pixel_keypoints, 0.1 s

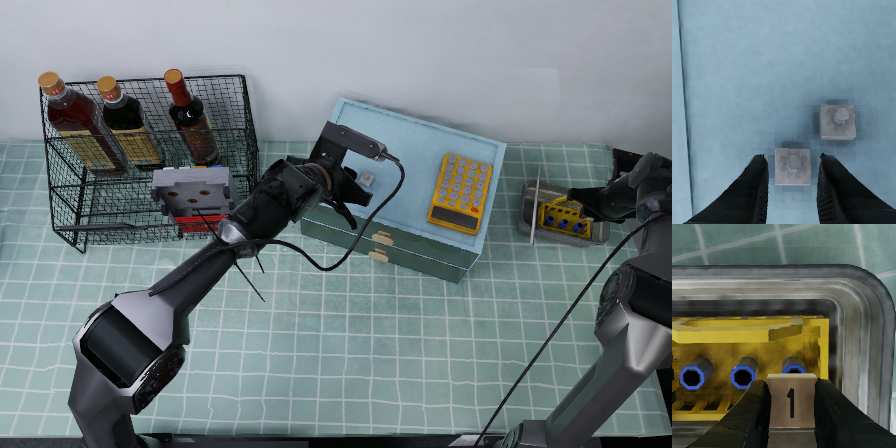R 489 -21 967, 3 24 97, 96 25 -9, 19. L 8 -80 835, 30 -17 94, 87 45 -20, 19. Camera 937, 1 -43 -90

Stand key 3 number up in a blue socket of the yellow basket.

R782464514743489512757495513 L481438500516437500494420501
